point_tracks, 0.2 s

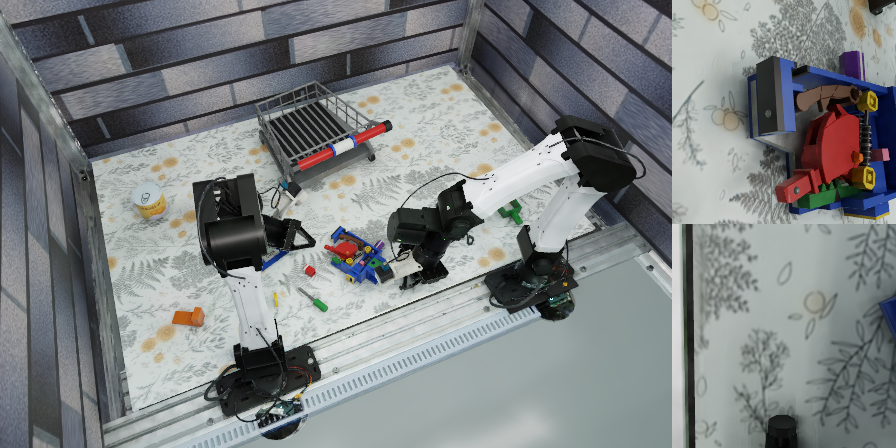R 162 128 1067, -23 65 72, -43 -73 53, 11. L -58 42 1091, 80 26 54, 55 3 -83, 0. Camera 955, 0 -59 -81
0: (430.0, 248.5, 0.981)
1: (413.2, 288.0, 1.058)
2: (406.0, 276.6, 1.075)
10: (263.3, 228.7, 1.026)
11: (312.6, 242.9, 1.082)
12: (308.1, 242.3, 1.099)

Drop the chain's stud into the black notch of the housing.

0: (436.5, 236.5, 0.951)
1: (418.7, 277.2, 1.031)
2: (412.3, 267.4, 1.045)
10: (263.3, 228.7, 1.026)
11: (312.6, 242.8, 1.082)
12: (308.0, 242.3, 1.099)
